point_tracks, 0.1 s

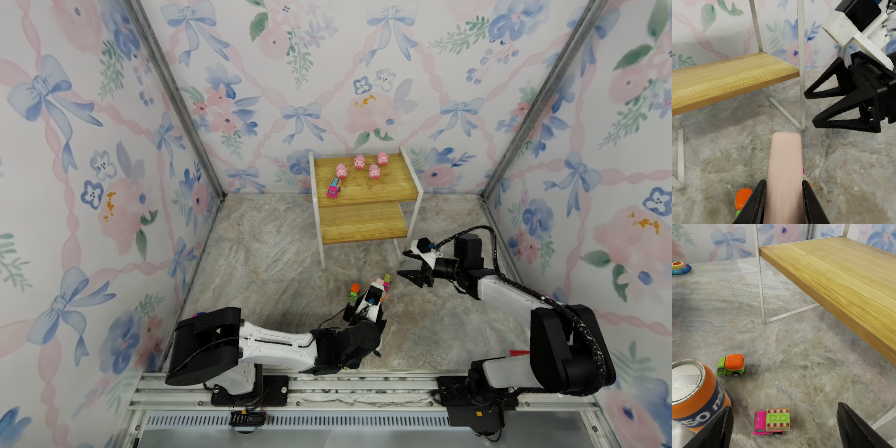R 208 120 848, -86 -5 51, 37 -74 56, 69. L 102 189 745, 41 -57 71, 90 36 -23, 22. Camera 878, 0 -63 -78
0: (446.2, 268.6, 0.787)
1: (400.9, 275.9, 0.823)
2: (407.7, 251.9, 0.873)
10: (358.4, 333.0, 0.659)
11: (381.6, 298.1, 0.740)
12: (366.9, 291.6, 0.749)

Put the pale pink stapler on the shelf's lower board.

0: (440.9, 277.4, 0.829)
1: (397.9, 284.1, 0.864)
2: (404.5, 260.3, 0.914)
10: (356.1, 305.6, 0.668)
11: (366.1, 269.6, 0.759)
12: (358.9, 268.1, 0.761)
